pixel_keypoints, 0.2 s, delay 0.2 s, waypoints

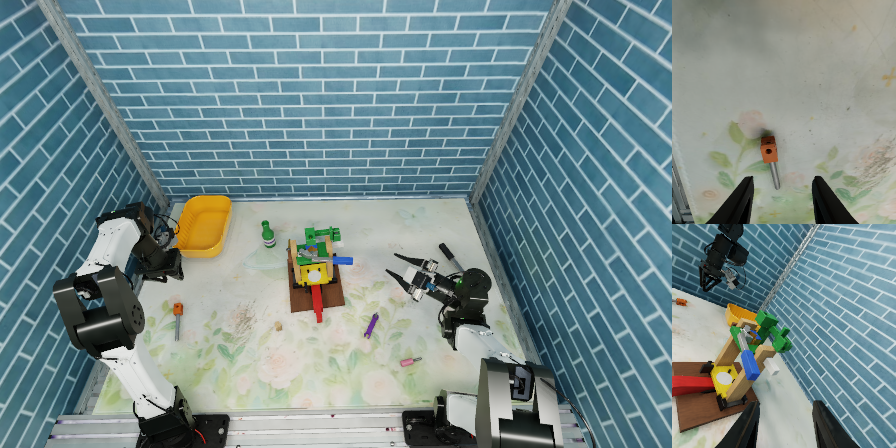R 141 97 796, -85 -43 31, 44 -90 -3, 39. L -453 149 919, 9 63 77, 99 -15 1, 43. Camera 914, 0 -64 -77

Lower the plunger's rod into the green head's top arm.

R613607475560581479575549506 L319561539346603517326610509
